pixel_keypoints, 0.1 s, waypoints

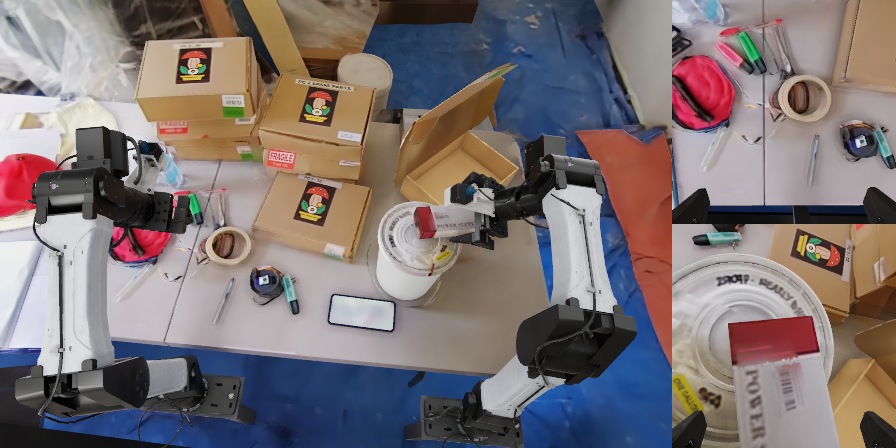R 242 -15 780, -63 18 76, 8 -95 29, 95. L -327 -16 730, 1 10 100, 99 10 -2, 95. Camera 916, 2 -51 -86

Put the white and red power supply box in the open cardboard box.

R672467514617530511616452516 L293473500
